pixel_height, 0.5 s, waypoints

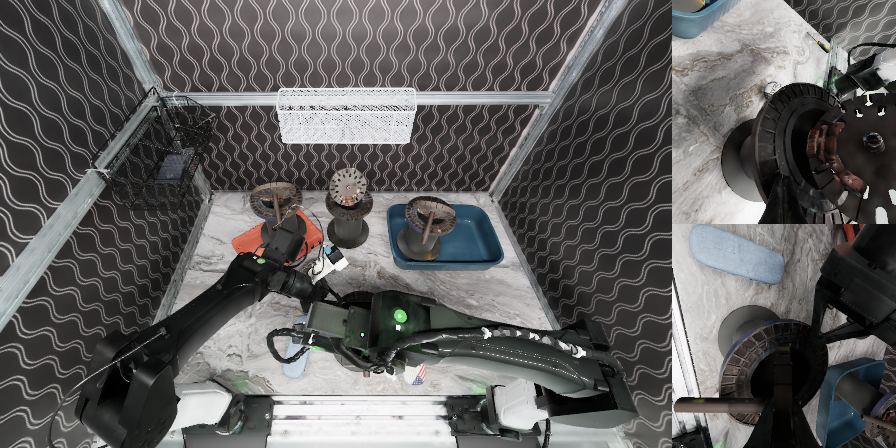R 31 559 186, -12 90 43, 0 -43 90, 12. L 5 623 267, 81 57 -10, 28 -54 -79, 1. Camera 800, 0 78 63, 100 0 0

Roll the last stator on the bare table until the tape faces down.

R353324247504501500539 L336304169497499504501
